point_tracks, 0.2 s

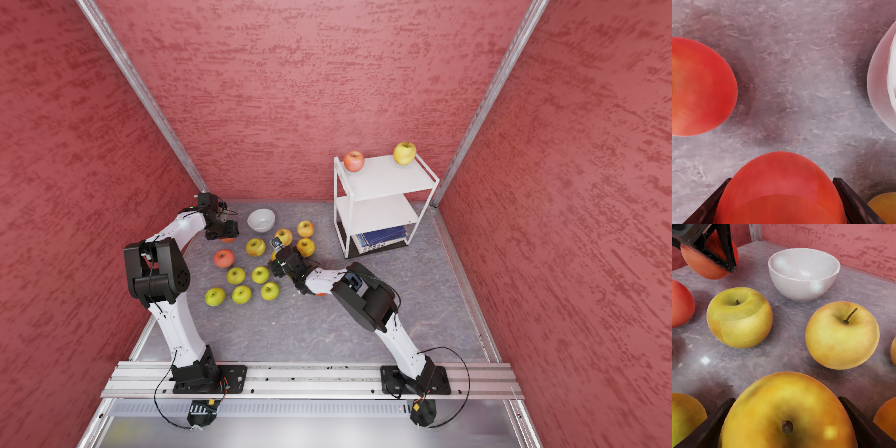R -224 128 861, -56 -24 79, 77 -50 39, 76. L -457 45 911, -7 29 95, 99 -9 10, 67. Camera 799, 1 -64 -77
0: (292.0, 267.8, 0.766)
1: (269.6, 262.6, 0.842)
2: (290.5, 249.2, 0.880)
10: (215.5, 226.5, 0.797)
11: (239.2, 233.5, 0.916)
12: (217.9, 235.5, 0.907)

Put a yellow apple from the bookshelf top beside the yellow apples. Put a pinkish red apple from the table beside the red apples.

0: (290.4, 269.7, 0.784)
1: (272.4, 260.5, 0.865)
2: (284.2, 253.1, 0.887)
10: (218.6, 231.1, 0.830)
11: (236.6, 237.8, 0.946)
12: (225.6, 239.1, 0.941)
